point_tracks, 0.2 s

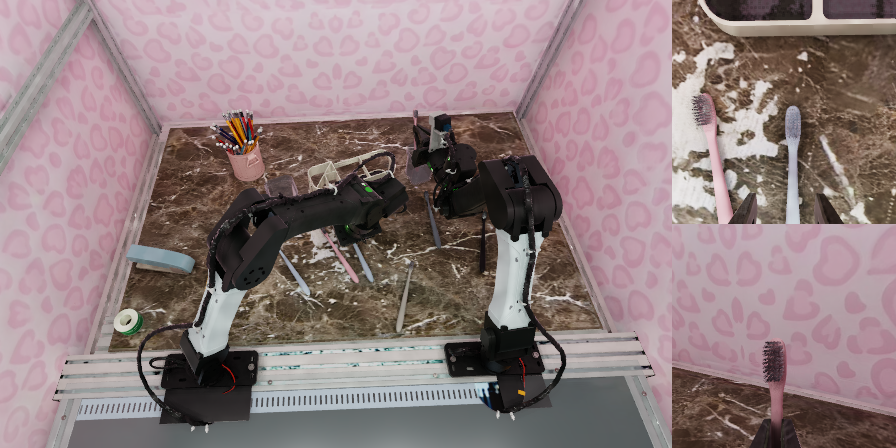R 211 -245 969, -38 -82 42, 92 -33 20, 6. L 38 21 934, -11 19 98, 94 -31 17, 32. Camera 847, -2 -53 -85
0: (440.9, 164.1, 0.918)
1: (413.2, 130.5, 0.967)
2: (422.0, 127.7, 0.972)
10: (359.5, 223.2, 0.817)
11: (360.8, 229.1, 0.938)
12: (341.4, 235.7, 0.930)

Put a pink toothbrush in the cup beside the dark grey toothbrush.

0: (440.5, 167.4, 0.922)
1: (413.7, 132.4, 0.966)
2: (420.4, 130.1, 0.970)
10: (361.4, 224.0, 0.824)
11: (361.7, 228.4, 0.946)
12: (342.1, 235.2, 0.936)
